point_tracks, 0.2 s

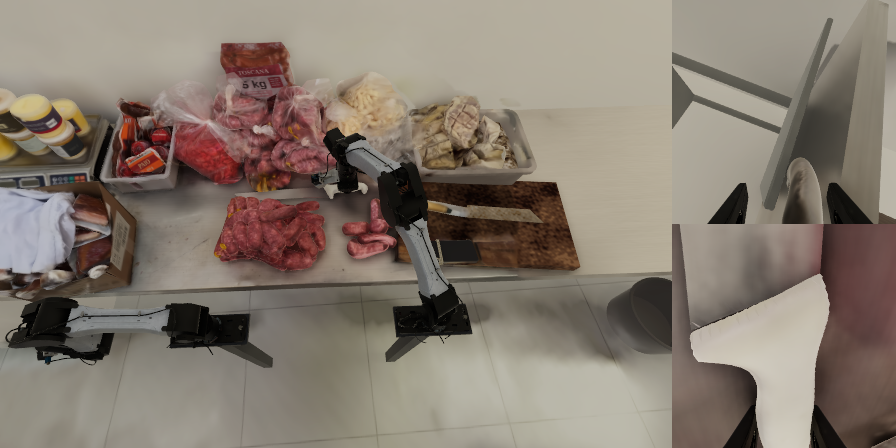R 38 -129 1102, 3 33 94, -8 -94 33, 35. L -877 272 990, -77 -46 44, -33 -30 -90, 53. Camera 915, -1 -49 -87
0: (346.9, 169.8, 0.989)
1: (347.6, 194.0, 1.093)
2: (346.2, 179.8, 1.111)
10: (71.2, 334.6, 0.937)
11: (42.1, 310.5, 0.957)
12: (68.2, 311.8, 1.022)

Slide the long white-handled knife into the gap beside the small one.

0: (346.8, 169.2, 0.988)
1: (347.2, 188.9, 1.098)
2: (346.6, 183.7, 1.104)
10: (70.5, 334.7, 0.935)
11: (41.1, 310.6, 0.954)
12: (67.6, 311.9, 1.021)
